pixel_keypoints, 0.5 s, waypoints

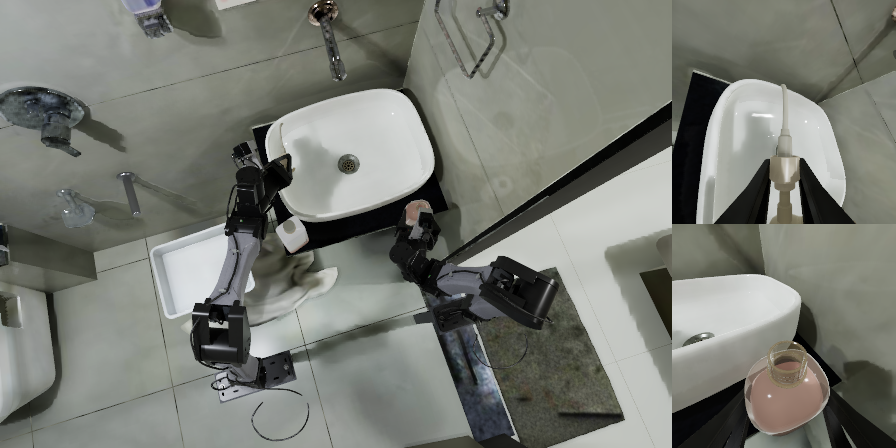R 226 -26 1140, 14 -85 51, 99 15 -2, 66. L -134 -164 1056, 34 -72 61, 69 -26 -68, 28. Camera 1193, 0 -26 -97

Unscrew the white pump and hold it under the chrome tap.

R594520522591465522606470521 L443418525467363506460362485
